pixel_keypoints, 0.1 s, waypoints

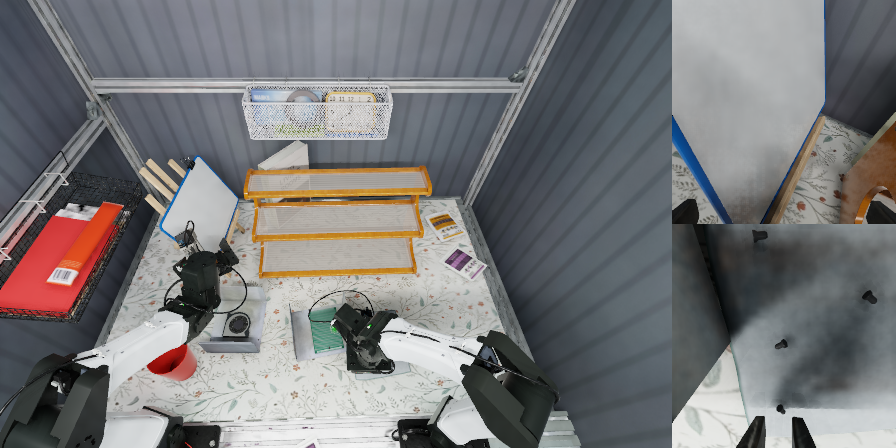R 72 358 810, -4 60 80, 100 2 4, 16. L -338 67 832, -32 -53 79, 90 -42 9, 92. Camera 880, 1 -64 -77

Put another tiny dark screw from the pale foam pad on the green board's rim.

R535692500520712499537712500 L372583500
